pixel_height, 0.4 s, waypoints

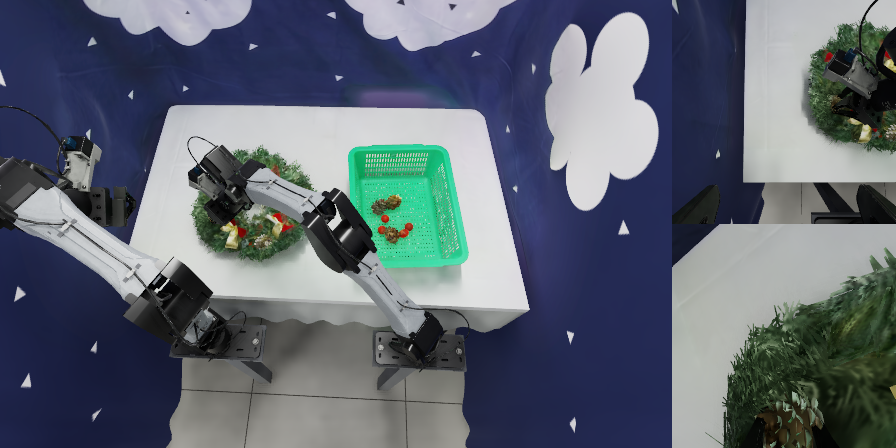R -299 895 482, -56 83 2, 47 29 83, 25. L -424 647 376, 4 83 55, 100 -1 -5, 92. Camera 953, 0 89 46, 100 -1 0

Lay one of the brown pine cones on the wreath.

R216216062501500501475 L108203306499499500500
